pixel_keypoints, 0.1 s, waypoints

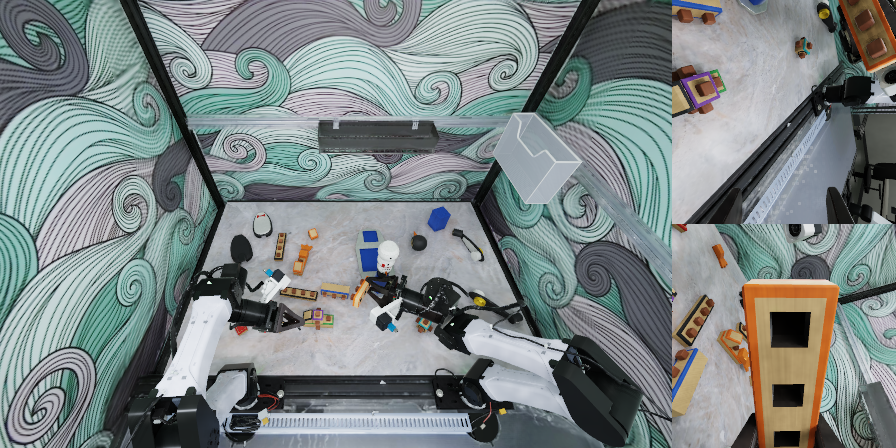R 92 167 747, -89 -28 37, 6 -86 -51, 30. L -106 250 695, 83 35 43, 53 -30 -79, 51. Camera 869, 0 -66 -75

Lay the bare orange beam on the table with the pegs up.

R572610485528586463529578482 L417624513469630479460642487
